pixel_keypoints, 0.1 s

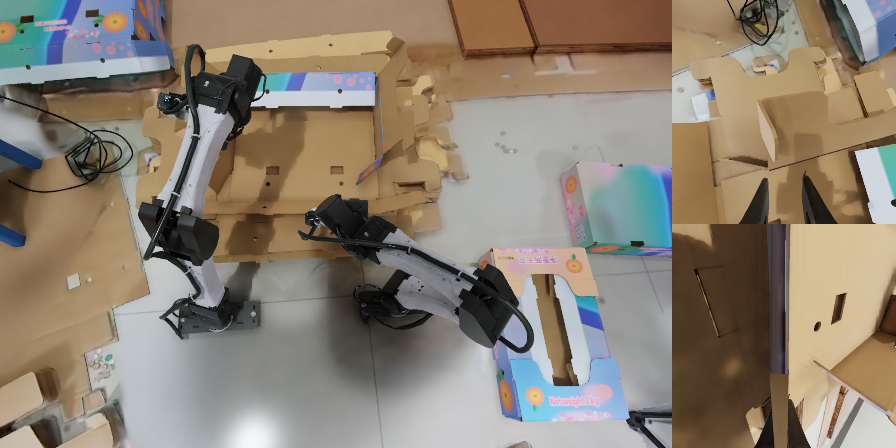R 44 -41 968, 2 -41 91, 1 -91 -41, 3. L -296 -211 851, -60 -3 80, 20 -97 12, 22. Camera 1017, 3 -36 -93

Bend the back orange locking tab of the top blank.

R518506500517480498517472502 L387368466375353471366382473
